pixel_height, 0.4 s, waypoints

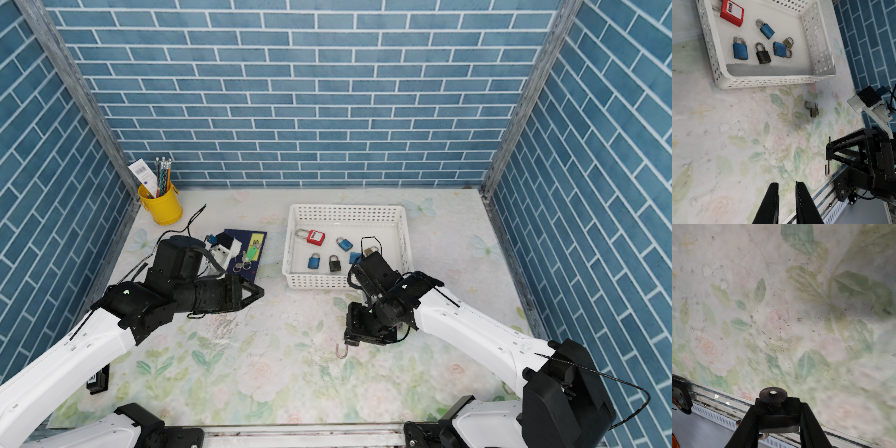R 48 752 321, -39 92 7, 92 39 -2, 31. L -153 657 369, 67 63 40, 74 -64 -23, 13. Camera 868, 1 77 64, 100 -1 0

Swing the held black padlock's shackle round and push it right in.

R324306160464571552469 L267288202502496500501
